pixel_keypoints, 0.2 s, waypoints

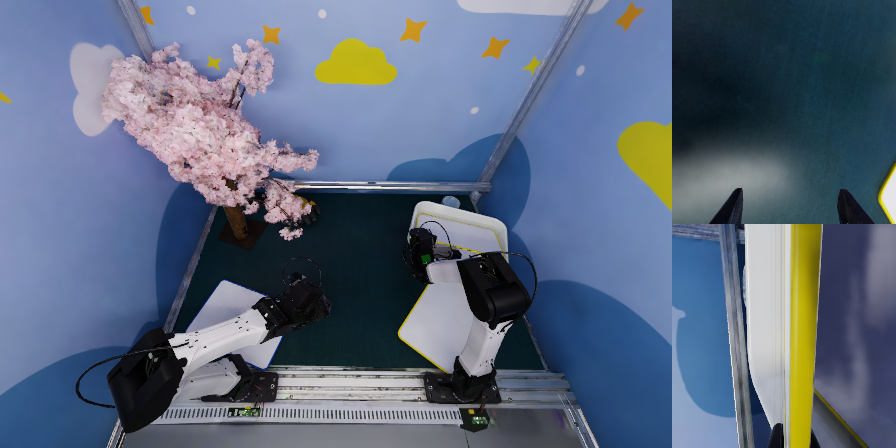R 335 45 1000, 43 -40 81, -11 87 49, 7. L -47 259 840, 42 17 89, 83 -47 -30, 56. Camera 888, 1 -63 -78

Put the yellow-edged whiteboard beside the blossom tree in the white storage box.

R586538496593511497590526503 L464632500496617499474633502
